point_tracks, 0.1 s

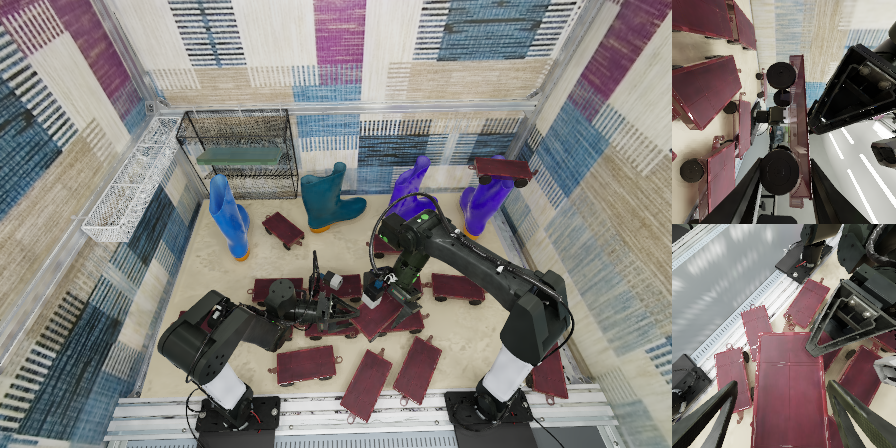R 105 202 715, -44 84 31, -66 -54 52, 92. L 44 228 743, 99 9 -8, -1 -64 -77, 45. Camera 879, -2 -63 -78
0: (406.4, 269.0, 0.678)
1: (398.5, 326.2, 0.686)
2: (363.5, 293.7, 0.744)
10: (306.1, 311.1, 0.753)
11: (354.5, 311.0, 0.718)
12: (353.5, 321.6, 0.768)

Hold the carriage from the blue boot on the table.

0: (405.5, 271.3, 0.693)
1: (396.7, 326.7, 0.703)
2: (362.9, 294.1, 0.760)
10: (306.1, 311.1, 0.753)
11: (354.3, 312.6, 0.725)
12: (353.6, 320.3, 0.761)
